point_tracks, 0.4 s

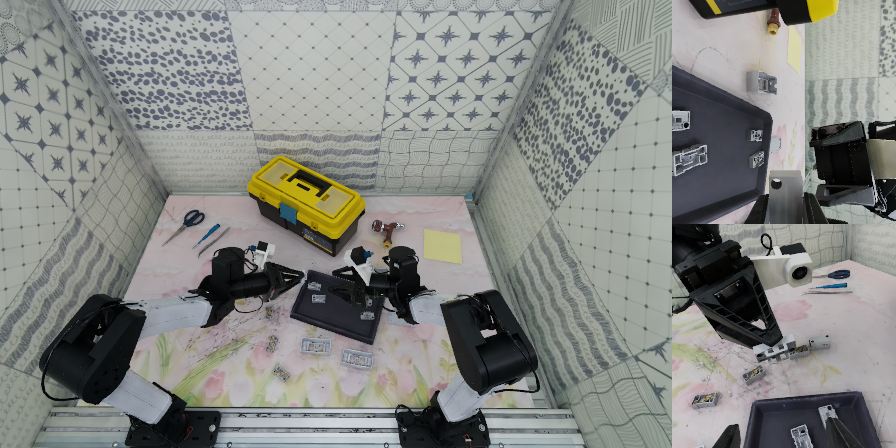R -2 147 839, -96 -3 28, 24 -62 75, 48. L -100 140 850, 88 -8 47, 34 -59 -74, 20. Camera 886, 0 -63 -77
0: (382.0, 285.1, 0.805)
1: (332.2, 291.5, 0.814)
2: (338.4, 271.6, 0.864)
10: (251.4, 285.2, 0.794)
11: (299.4, 274.0, 0.836)
12: (295.6, 281.0, 0.865)

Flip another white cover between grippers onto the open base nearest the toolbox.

0: (384.6, 294.4, 0.781)
1: (336.5, 299.6, 0.824)
2: (349.0, 284.6, 0.875)
10: (247.9, 280.1, 0.790)
11: (290.7, 280.5, 0.865)
12: (284.6, 284.1, 0.881)
